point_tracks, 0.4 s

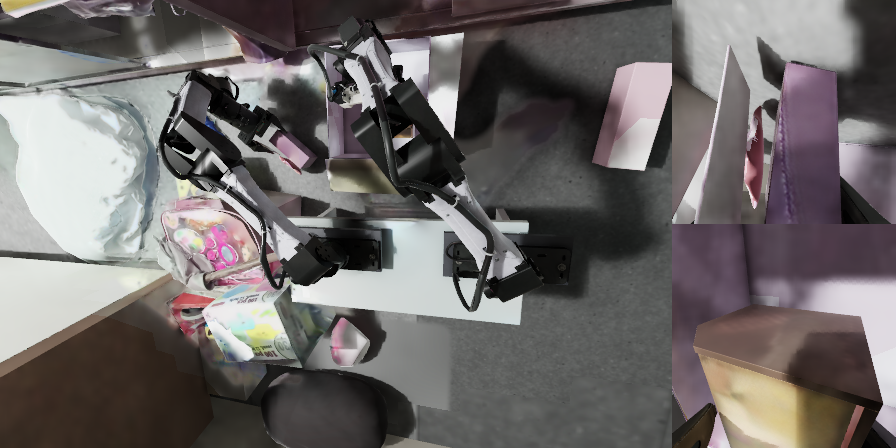R 124 -268 809, 27 12 96, 10 -99 10, 92. L -166 -232 964, 63 30 71, 56 -82 -15, 62. Camera 987, -30 27 -91
0: (381.4, 83.5, 0.695)
1: (386.8, 132.6, 0.804)
2: (390.7, 87.1, 0.815)
10: (241.0, 118.4, 0.878)
11: (284.4, 128.2, 0.958)
12: (268.7, 153.3, 0.970)

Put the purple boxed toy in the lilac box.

0: (392.3, 93.7, 0.736)
1: (397.9, 132.5, 0.845)
2: (400.4, 105.3, 0.854)
10: (242.5, 118.7, 0.885)
11: (281.6, 134.4, 0.967)
12: (273.7, 147.1, 0.974)
